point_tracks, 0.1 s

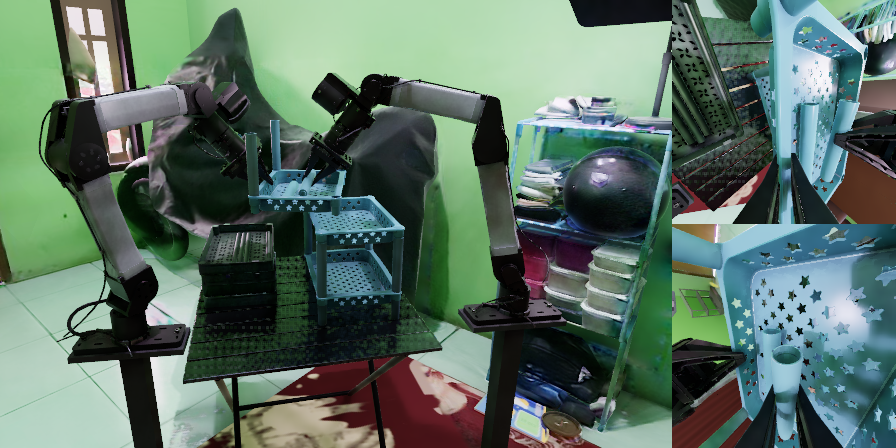R -59 -102 1016, -60 73 33, 80 57 19, 19. L -156 -94 1022, 64 66 39, 77 -59 -24, 12. Camera 504, 0 -95 -31
0: (341.9, 136.0, 0.977)
1: (302.6, 173.5, 1.012)
2: (316.8, 183.8, 1.020)
10: (227.8, 143.1, 0.974)
11: (271.9, 177.9, 1.018)
12: (261.5, 186.6, 1.025)

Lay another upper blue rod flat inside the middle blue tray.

0: (338.7, 140.5, 0.988)
1: (302.3, 180.4, 1.017)
2: (309.4, 185.8, 1.020)
10: (228.2, 143.9, 0.976)
11: (270.0, 180.5, 1.021)
12: (263.4, 185.9, 1.026)
